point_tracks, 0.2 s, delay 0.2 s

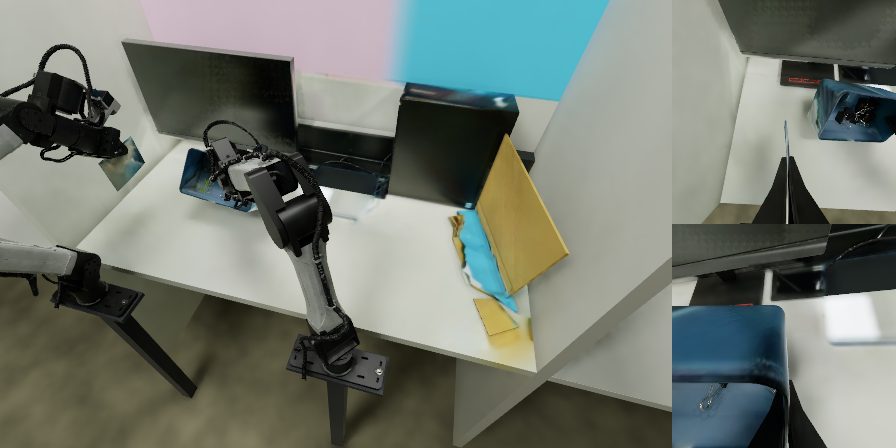R -216 -93 972, 5 0 100, 96 28 -5, 2. L -521 -180 855, 17 4 98, 98 12 -18, 2. Camera 767, 0 -67 -74
0: (244.4, 185.9, 0.852)
1: (254.1, 189.4, 0.972)
2: (261.8, 191.7, 0.971)
10: (78.0, 136.0, 0.737)
11: (126.2, 150.4, 0.853)
12: (118.2, 149.7, 0.857)

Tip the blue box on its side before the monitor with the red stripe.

0: (226.4, 183.2, 0.863)
1: (239.7, 174.8, 0.977)
2: (246.4, 177.4, 0.978)
10: (57.9, 141.2, 0.746)
11: (107.1, 160.2, 0.861)
12: (100.2, 158.9, 0.865)
